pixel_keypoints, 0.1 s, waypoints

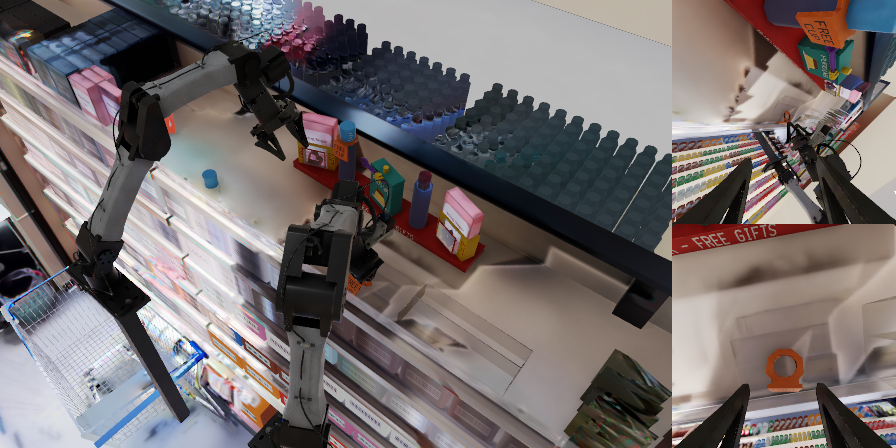R 52 95 1179, 24 46 86, 65 58 -49, 70. L -98 -171 1220, 54 78 32, 80 -38 -46, 66. Camera 1023, 0 -66 -75

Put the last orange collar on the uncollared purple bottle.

R511537507510554504535588506 L427323500473375499443402502
